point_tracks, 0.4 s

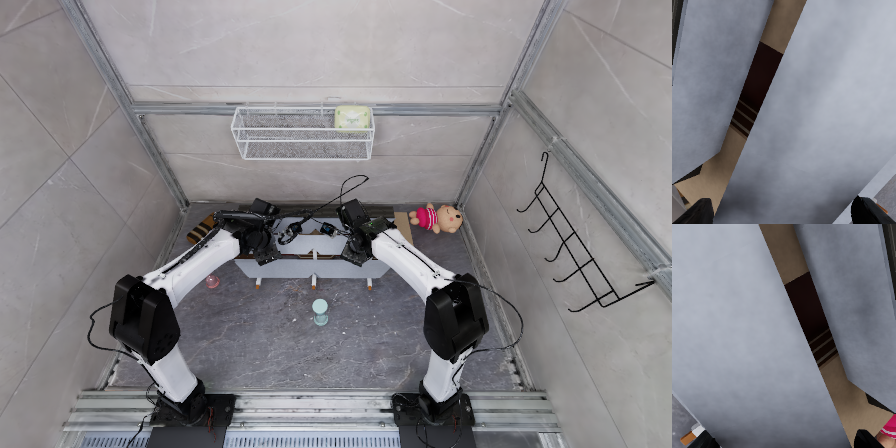R 67 65 894, 0 15 99, 41 -90 13, 72. L -207 62 898, -1 15 99, 38 92 -14, 71. Camera 888, 0 -65 -76
0: (360.9, 241.7, 0.775)
1: (351.7, 258.9, 0.887)
2: (363.6, 231.5, 0.900)
10: (258.6, 240.2, 0.779)
11: (273.8, 257.9, 0.892)
12: (263.5, 230.4, 0.904)

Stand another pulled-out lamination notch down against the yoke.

0: (359.7, 234.5, 0.784)
1: (349.0, 236.6, 0.909)
2: (363.0, 211.7, 0.892)
10: (259.6, 232.6, 0.785)
11: (277.0, 235.0, 0.911)
12: (263.2, 210.2, 0.894)
